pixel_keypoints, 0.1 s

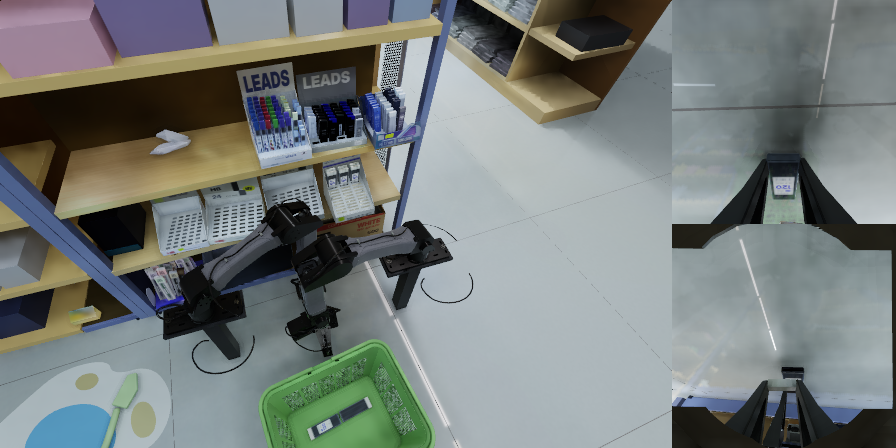R -49 346 1191, 0 32 95, -98 21 -7, 31. L -89 286 1272, 3 68 74, 95 -25 19, 32. Camera 1191, 0 -62 -79

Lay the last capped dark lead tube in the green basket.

R485643502487647500482650501 L474586500479611498474613502
